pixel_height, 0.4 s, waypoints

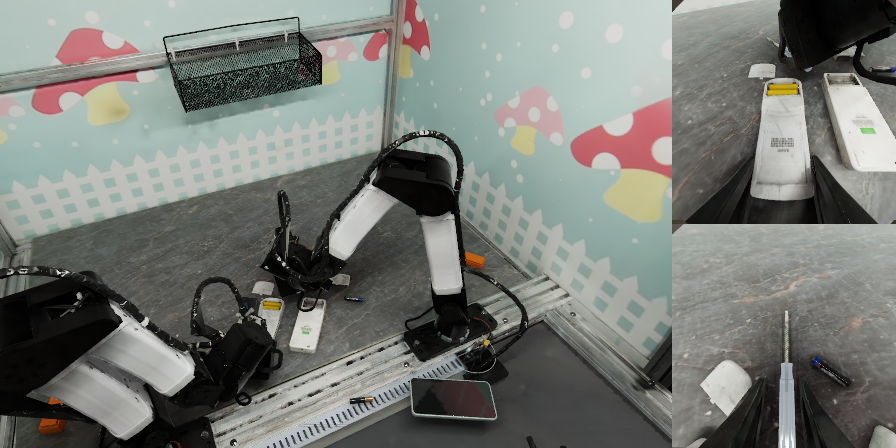R -118 741 725, -34 67 66, 89 1 45, 35. L -166 746 537, 13 56 82, 99 1 -17, 52. Camera 759, -1 63 78, 100 1 0

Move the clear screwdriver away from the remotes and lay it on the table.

R291279011499500498499 L258344013500500500460
